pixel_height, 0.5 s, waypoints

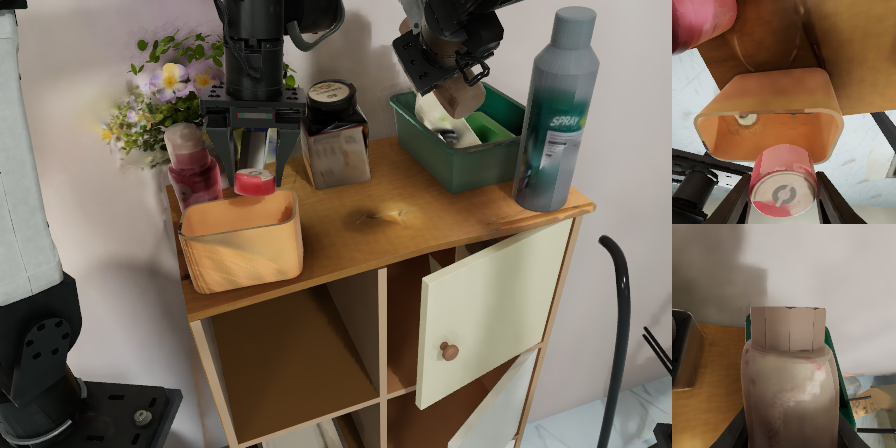R 115 253 663, 8 57 82, 89 -41 20, 47. L -105 300 496, -11 98 -17, 99 13 10, 45. Camera 428, -4 60 80, 100 6 0

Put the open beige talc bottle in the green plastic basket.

R456066155471511494455 L251202093506506501455
